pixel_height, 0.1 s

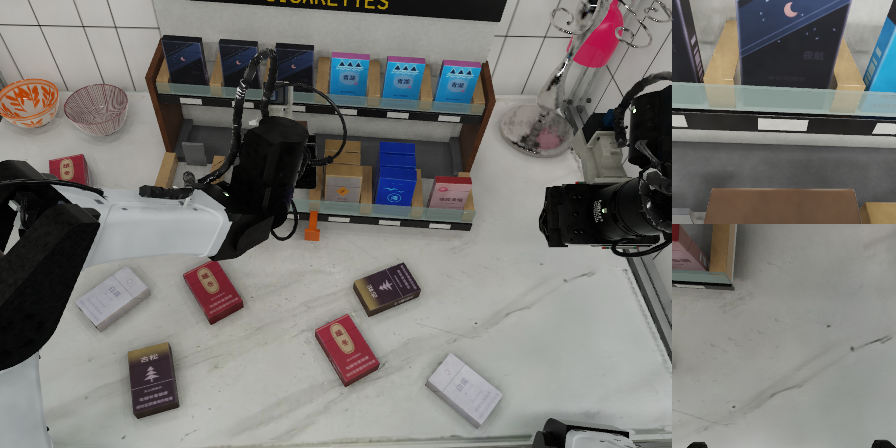R 318 522 399, -1 86 50, 100 -1 3, 68. L -43 566 573, 9 31 95, 99 -8 -7, 50. Camera 742, 4 80 59, 100 -5 0

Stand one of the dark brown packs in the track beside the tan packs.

R573223220500500500501 L287129180506496500489
